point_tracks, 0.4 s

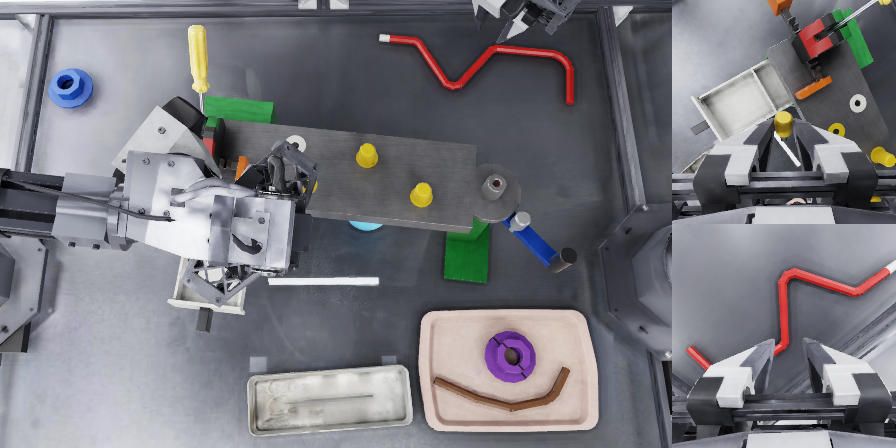R 217 -271 828, -14 42 90, -74 -64 19, 28. L -97 -7 607, -25 -6 97, 58 -81 10, 17. Camera 794, -1 -29 -96
0: (529.0, -41.7, 0.721)
1: (506.0, 39.4, 0.824)
2: (478.5, 19.2, 0.833)
10: (254.5, 223.7, 0.491)
11: (251.2, 202.3, 0.609)
12: (229.6, 231.6, 0.605)

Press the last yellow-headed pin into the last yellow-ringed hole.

0: (529.0, -41.7, 0.721)
1: (505.9, 39.3, 0.824)
2: (478.8, 19.4, 0.833)
10: (304.7, 245.4, 0.495)
11: (284.7, 181.3, 0.596)
12: (267.5, 191.6, 0.596)
